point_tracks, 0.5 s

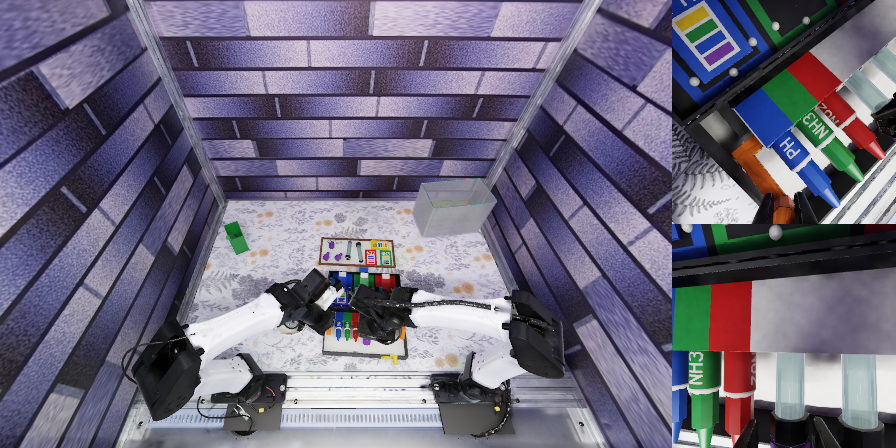R 92 323 800, -23 59 78, 96 27 7, 31. L -21 292 805, 44 52 73, 72 28 -63, 14. Camera 886, 0 -65 -76
0: (381.9, 321.2, 0.706)
1: (359.1, 331.6, 0.798)
2: (375.6, 335.8, 0.802)
10: (308.0, 311.3, 0.717)
11: (333.1, 325.5, 0.794)
12: (325.0, 319.7, 0.815)

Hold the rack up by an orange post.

0: (385.6, 321.1, 0.689)
1: (361.5, 335.2, 0.774)
2: (378.1, 339.5, 0.778)
10: (308.0, 311.3, 0.717)
11: (331.4, 324.3, 0.798)
12: (326.6, 320.9, 0.811)
